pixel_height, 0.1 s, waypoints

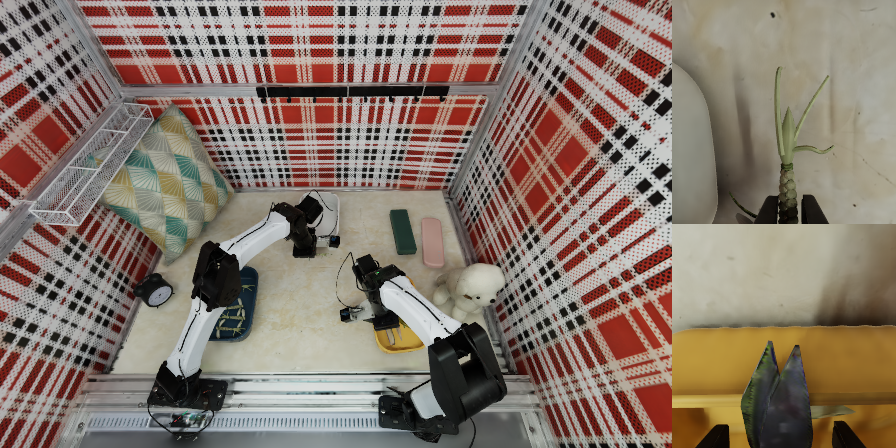R 138 822 289, 19 98 5, -14 -2 99, 51. L -88 842 516, 20 98 8, -5 9 -99, 11. Camera 892, 0 79 61, 100 0 0

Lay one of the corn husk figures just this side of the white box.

R384316071501499500499 L313257025500499500497
